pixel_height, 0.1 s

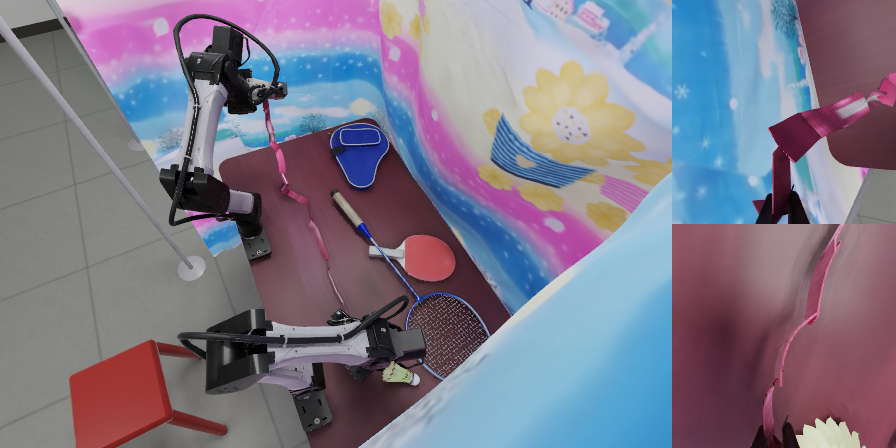R 65 895 187, -3 99 14, 79 -6 61, 6. L -224 635 781, 8 80 60, 6 60 -80, 6. Camera 956, 0 85 53, 100 0 0

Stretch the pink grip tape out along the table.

R364384061497548495494 L244093337503505511498
